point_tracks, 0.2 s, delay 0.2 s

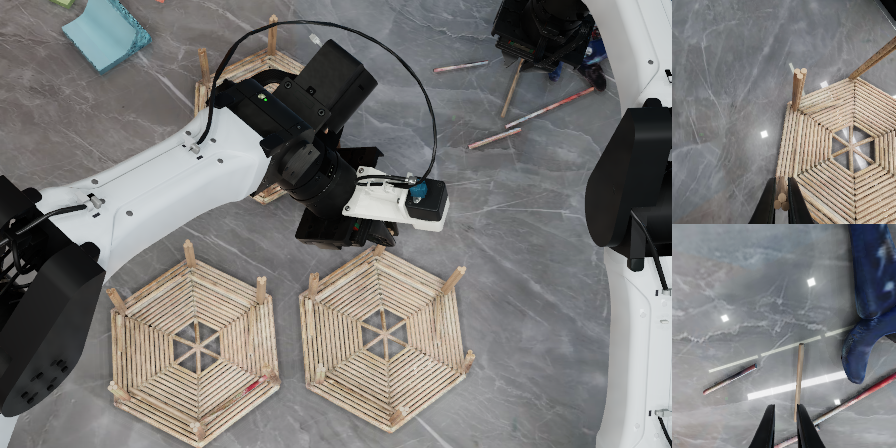R 214 -192 971, -13 27 95, 92 38 2, 17. L 52 10 851, 58 46 67, -33 89 -33, 10. Camera 875, 5 -35 -94
0: (557.0, 8.2, 0.856)
1: (503.3, 54.9, 0.971)
2: (532.2, 67.0, 0.971)
10: (316.5, 175.5, 0.771)
11: (381.6, 246.9, 0.846)
12: (390.4, 221.3, 0.856)

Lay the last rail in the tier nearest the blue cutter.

0: (561.5, 8.5, 0.861)
1: (508.9, 54.4, 0.976)
2: (537.7, 66.5, 0.976)
10: (316.5, 175.6, 0.771)
11: (382.0, 245.8, 0.846)
12: (390.0, 222.7, 0.855)
